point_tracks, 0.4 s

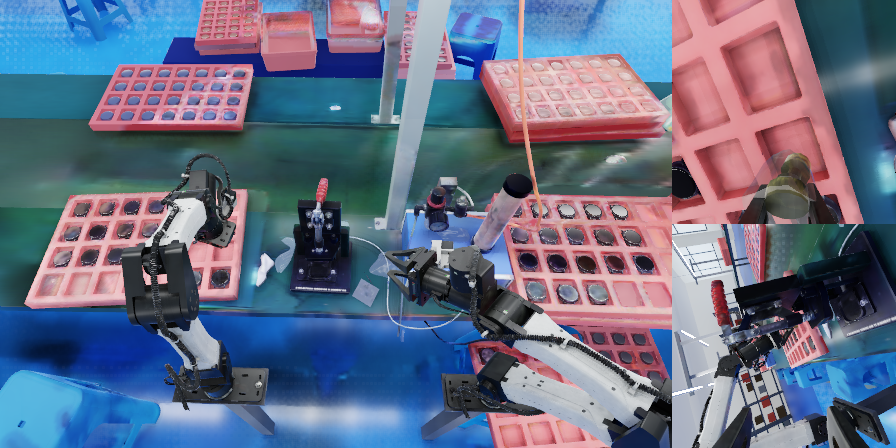R 119 86 830, -74 -27 62, 17 81 56, 49. L -309 41 1043, -6 34 94, 95 31 -5, 25. Camera 978, 0 -56 -83
0: (444.1, 285.5, 0.756)
1: (390.7, 252.0, 0.811)
2: (393.8, 276.6, 0.850)
10: (208.1, 224.1, 0.930)
11: (227.1, 242.2, 1.042)
12: (211.3, 236.9, 1.044)

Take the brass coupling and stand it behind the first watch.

0: (444.0, 285.5, 0.756)
1: (390.6, 251.9, 0.811)
2: (393.8, 276.8, 0.850)
10: (210.0, 226.8, 0.935)
11: (226.6, 243.7, 1.048)
12: (212.7, 239.0, 1.049)
